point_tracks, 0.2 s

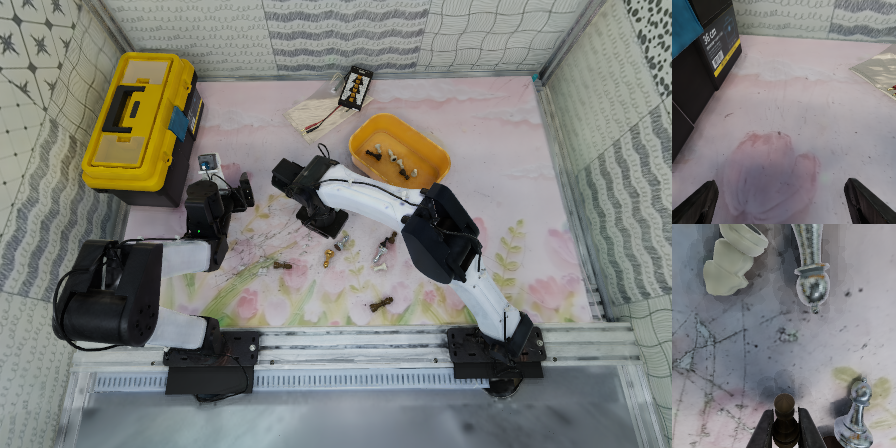R -26 15 868, 5 38 92, 85 46 -24, 15. L -262 -105 862, -8 -67 74, 100 -10 2, 84. Camera 838, -2 -36 -93
0: (321.1, 209.0, 0.758)
1: (319.2, 226.7, 0.872)
2: (331.6, 233.5, 0.864)
10: (217.8, 212.4, 0.774)
11: (247.8, 177.7, 0.863)
12: (204.1, 181.8, 0.861)

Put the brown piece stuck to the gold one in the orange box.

0: (336.4, 188.1, 0.714)
1: (333.5, 211.0, 0.827)
2: (341.7, 213.8, 0.824)
10: (217.8, 212.4, 0.774)
11: (247.8, 177.6, 0.863)
12: (204.0, 181.7, 0.861)
